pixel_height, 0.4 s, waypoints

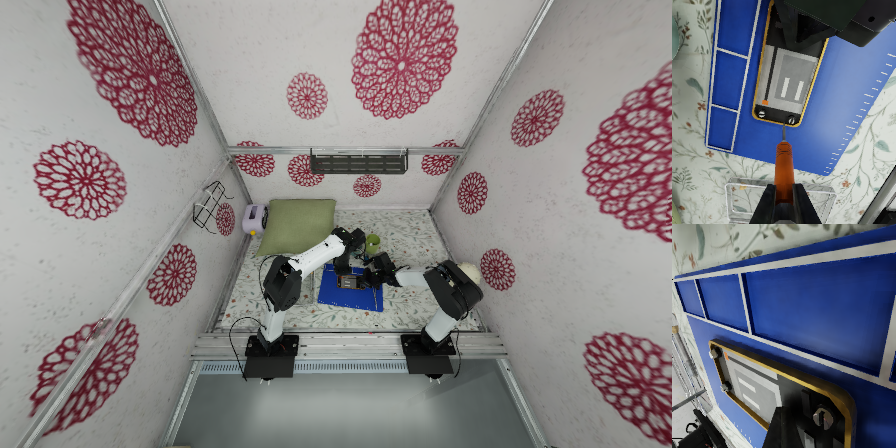R 118 870 390, -67 73 15, 71 68 -18, 0. L 28 757 387, -2 100 2, 13 2 -99, 13. Camera 887, 1 75 66, 100 -1 0

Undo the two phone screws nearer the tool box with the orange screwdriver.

R359282017 L343269138499430499487
